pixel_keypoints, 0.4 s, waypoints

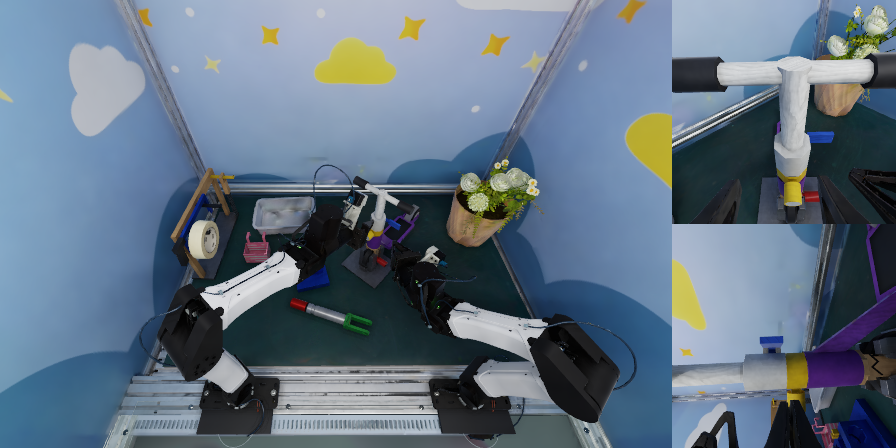R 173 61 811, -21 -68 71, 2 72 70, 0. L 73 -15 775, 61 -38 70, 77 48 -41, 57. Camera 870, 0 -65 -76

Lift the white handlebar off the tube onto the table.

R575579496560525495559532495 L505516500542498498522481495
